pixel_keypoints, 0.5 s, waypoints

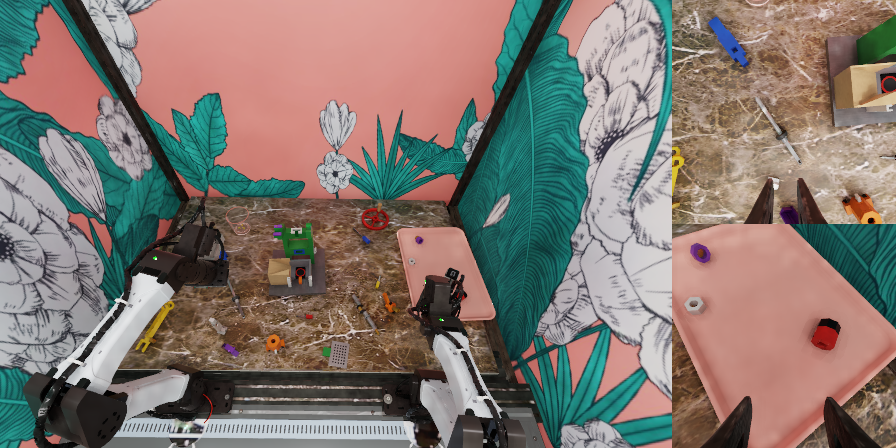R 316 223 872, 43 -5 90, 84 38 -38, 50. L -322 141 798, 1 23 97, 100 2 -1, 19. Camera 910, 2 -63 -78

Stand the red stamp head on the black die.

R595631554602602528618625525 L325572442360569453349567454
